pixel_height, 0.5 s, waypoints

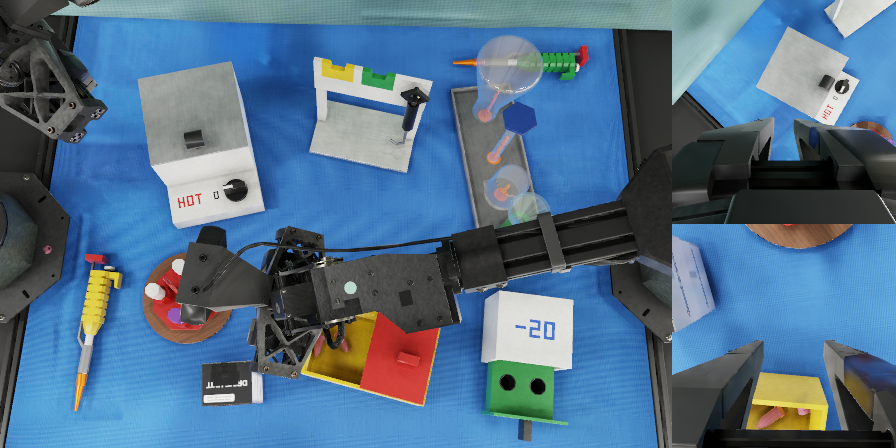R -72 698 102, -37 93 7, 17 -1 99, 32. L -252 547 311, 25 91 33, 66 9 -75, 16. Camera 819, 1 96 27, 100 -1 0

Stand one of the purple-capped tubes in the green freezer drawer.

R221280111497465513501 L082076272500500500499
